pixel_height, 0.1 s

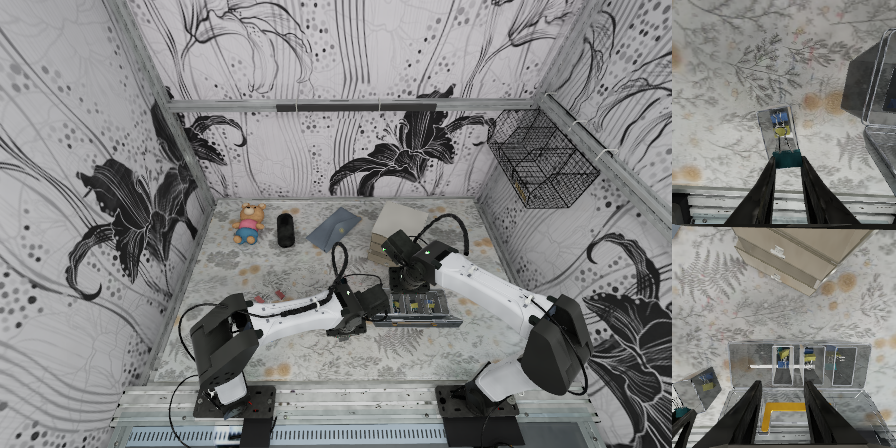R 188 741 393, 0 96 29, 100 0 0, 44. L 22 798 298, 0 97 24, 100 -2 8, 26. Camera 882, 0 76 64, 100 0 0

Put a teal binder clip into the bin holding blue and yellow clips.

R402286140500500500499 L343324084501498502493
